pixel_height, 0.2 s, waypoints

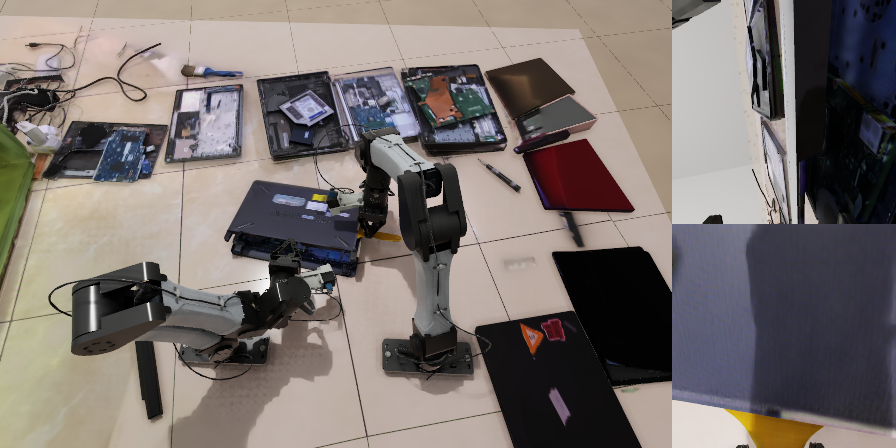R 83 813 449, -8 92 -37, 14 38 91, 27. L -109 790 383, 9 26 96, -6 96 -26, 52. Camera 882, 0 87 50, 100 0 0

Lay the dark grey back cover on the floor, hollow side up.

R369231068500500500473 L292248088501500498490
